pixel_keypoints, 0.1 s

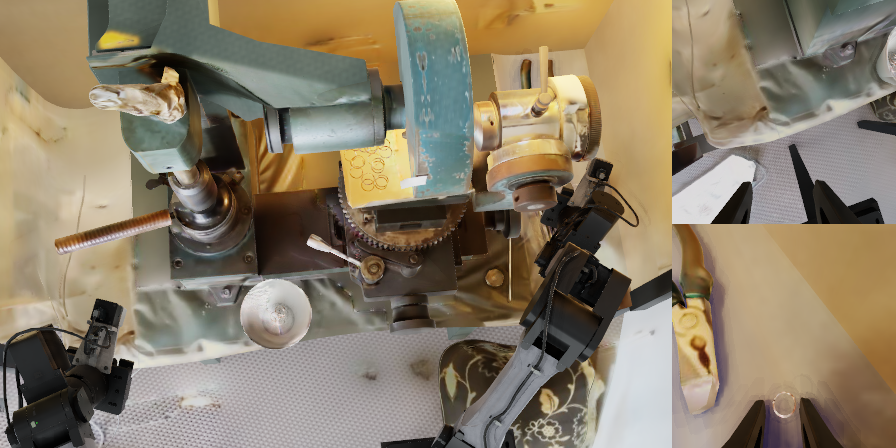R 426 -59 1486, 24 -56 79, 94 33 -5, 27. L -319 200 1196, 10 -14 98, 97 24 -7, 45. Camera 1367, 0 -26 -97

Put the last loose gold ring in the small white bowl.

R737507503726445503751457503 L245750500299716500259701500
